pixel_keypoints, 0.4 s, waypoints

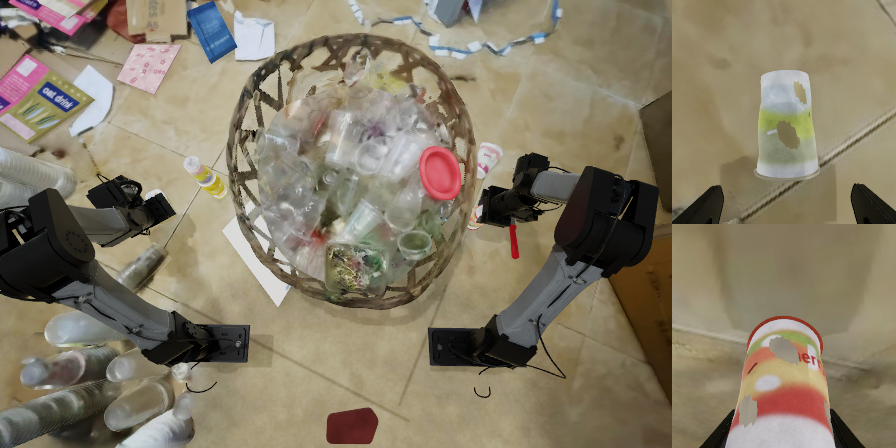R 421 -31 924, -13 20 97, -19 96 -22, 50. L -519 -33 907, -24 -17 96, 85 -51 12, 84. Camera 964, -1 -25 -97

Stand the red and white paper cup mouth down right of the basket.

R668474514642476511641505512 L304492500334470499303495501
